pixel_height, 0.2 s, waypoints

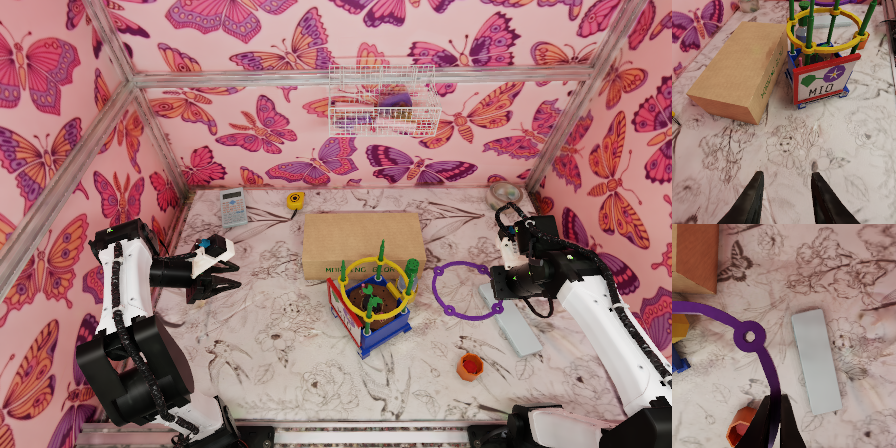R 351 709 404, -1 92 40, 100 -1 3, 8. L -220 651 397, 79 56 26, 26 7 -96, 35. Camera 880, -1 77 64, 100 1 0

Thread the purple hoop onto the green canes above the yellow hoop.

R501285175500499500492 L237278238497498486499
